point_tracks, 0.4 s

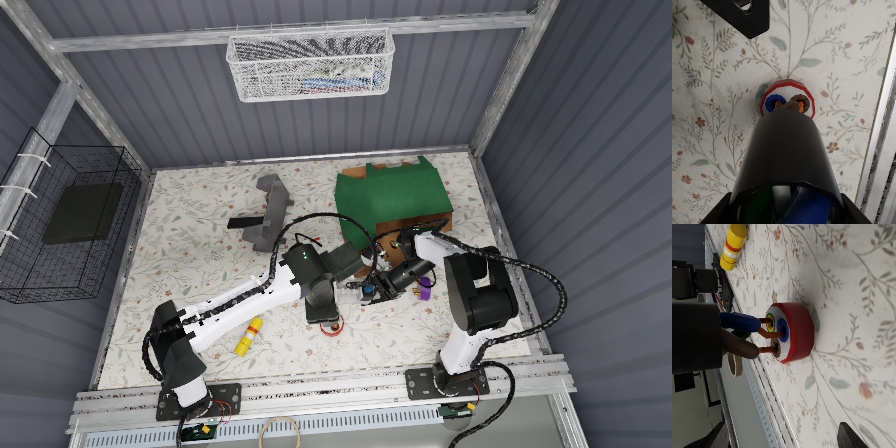R 83 199 911, -75 61 24, 40 14 90, 60. L -25 196 826, 10 50 86, 9 86 -51, 57. Camera 962, -1 -51 -86
0: (405.3, 274.2, 0.883)
1: (362.9, 301.8, 0.875)
2: (372.9, 300.1, 0.948)
10: (317.9, 290.2, 0.723)
11: (326.4, 323.8, 0.807)
12: (324.1, 291.7, 0.846)

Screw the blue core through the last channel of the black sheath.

0: (405.3, 274.2, 0.883)
1: (363.0, 301.8, 0.875)
2: (372.9, 300.1, 0.947)
10: (318.2, 290.6, 0.728)
11: (325.8, 315.2, 0.823)
12: (324.5, 300.1, 0.841)
